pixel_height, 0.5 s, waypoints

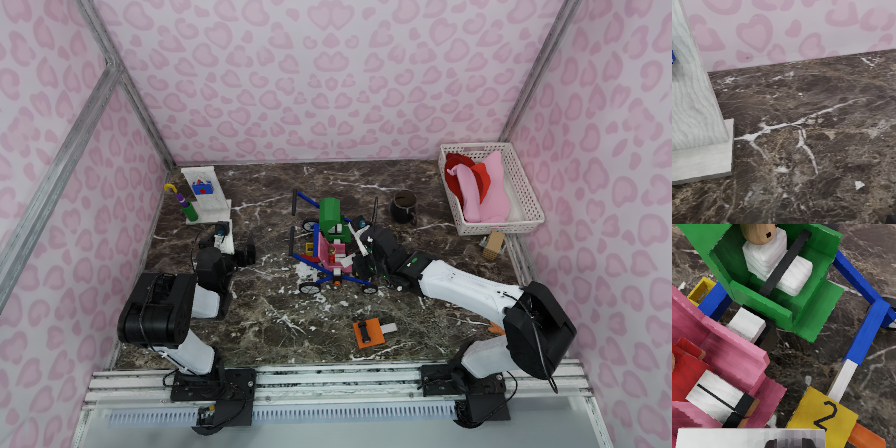R 64 850 472, -36 71 61, 86 -1 51, 12. L -290 880 548, 2 24 97, 100 6 -4, 95. Camera 986, 0 83 55, 100 0 0

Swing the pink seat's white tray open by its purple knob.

R366259138500544502497
